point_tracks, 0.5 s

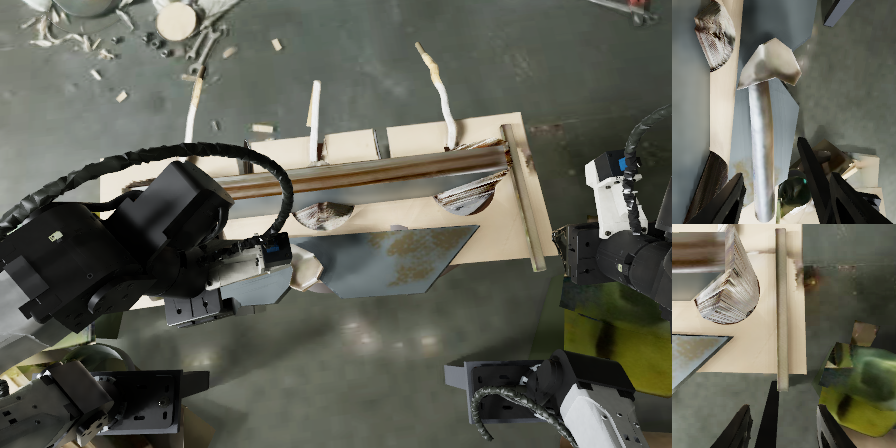R 313 16 612, -6 -20 98, 99 -11 3, 47. L -134 69 583, 27 21 94, 22 94 -27, 62. Camera 725, 1 -26 -97
0: (641.2, 262.2, 0.495)
1: (552.1, 238.9, 0.611)
2: (602.7, 233.3, 0.613)
10: (169.0, 268.8, 0.470)
11: (232.7, 313.0, 0.572)
12: (222.2, 248.8, 0.594)

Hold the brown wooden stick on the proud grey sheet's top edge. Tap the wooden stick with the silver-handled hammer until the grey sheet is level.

done
